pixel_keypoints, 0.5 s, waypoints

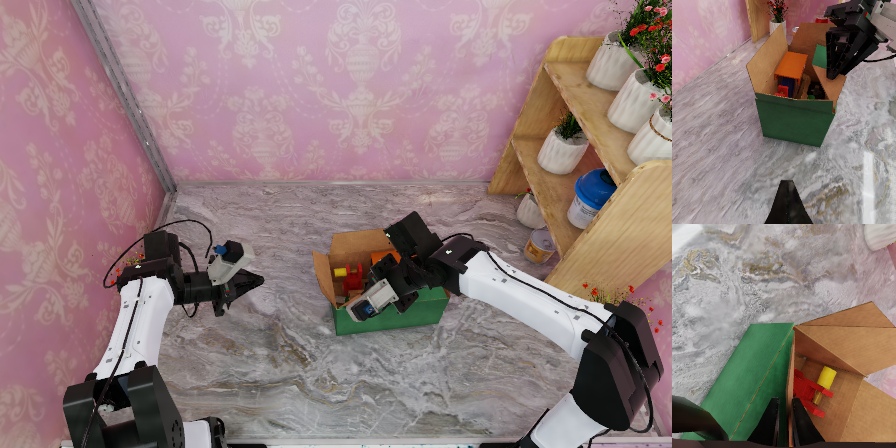R 65 144 815, -56 40 72, -55 -83 3, 10. L -155 113 790, 84 -2 54, 38 72 -58, 0. Camera 891, 0 -62 -78

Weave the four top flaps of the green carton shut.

R580577480545621480533596481 L360594500424591500421579500
